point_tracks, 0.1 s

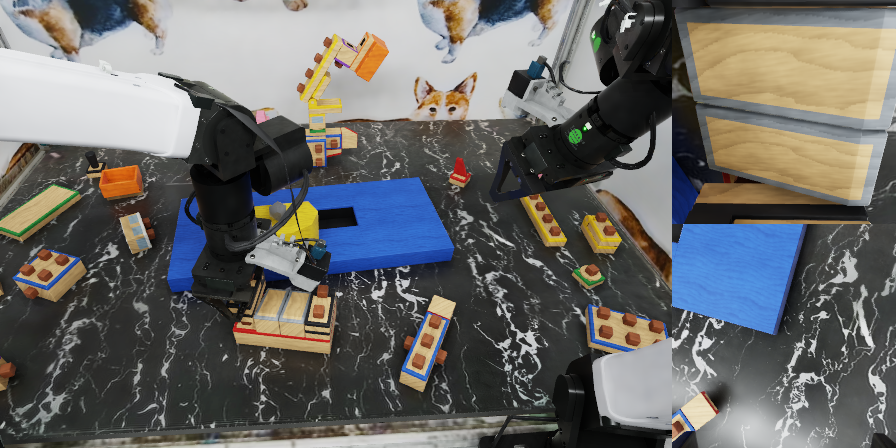R 236 -45 542, -30 43 85, 90 -17 41, 79. L -119 89 555, -2 75 66, -14 65 -74, 64. Camera 505, 0 -74 -67
0: (601.9, 129.1, 0.440)
1: (493.8, 193.5, 0.522)
2: (550.3, 182.7, 0.562)
10: (230.2, 223.2, 0.475)
11: (233.1, 319.6, 0.523)
12: (252.5, 269.4, 0.586)

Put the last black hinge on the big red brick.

0: (602.0, 129.2, 0.440)
1: (493.5, 193.6, 0.522)
2: (550.6, 182.7, 0.562)
10: (230.6, 226.5, 0.478)
11: (238.7, 308.8, 0.542)
12: (248.6, 282.8, 0.574)
